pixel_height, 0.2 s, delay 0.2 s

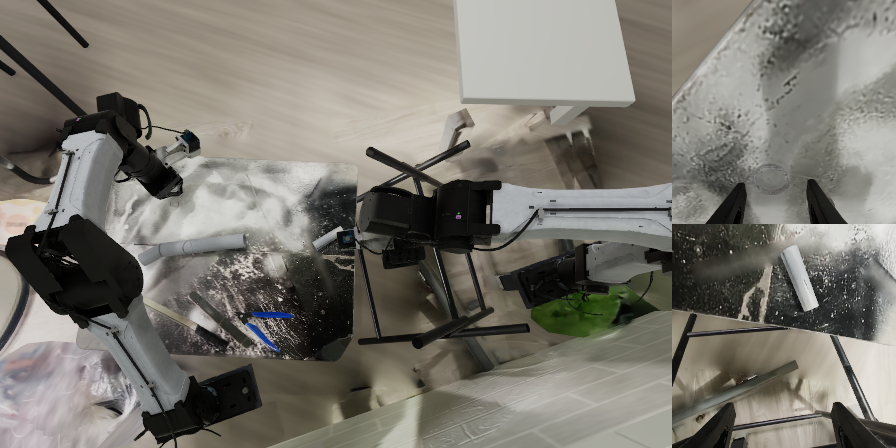R 93 637 124, -25 97 8, -13 -11 98, 71. L -381 732 265, 0 100 -1, 71 0 -71, 45. Camera 749, 0 97 23, 100 0 0

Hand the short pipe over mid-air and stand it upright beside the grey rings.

R349238084499471495486 L172187014499501500499
